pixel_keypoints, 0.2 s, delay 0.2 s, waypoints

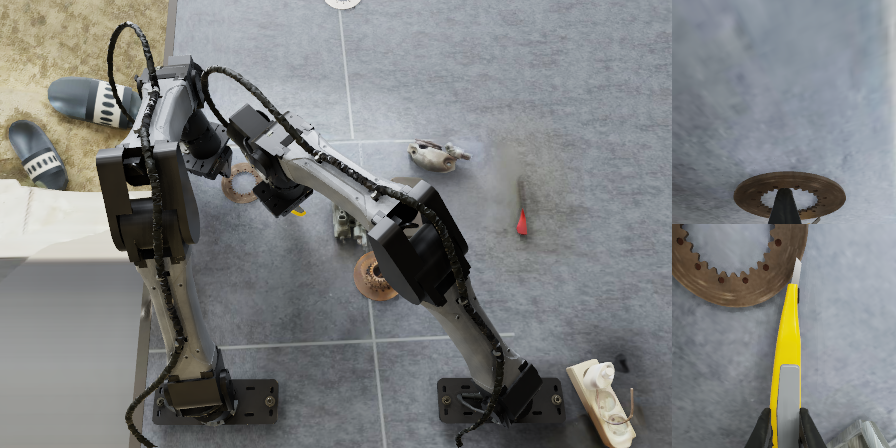R -84 -40 960, -5 29 95, 74 -63 23, 18. L -210 -96 1004, 20 45 87, 40 -85 34, 0. Camera 926, -1 -35 -94

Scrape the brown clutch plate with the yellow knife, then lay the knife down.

R452435511451476512459465507 L363369507393415508387431507
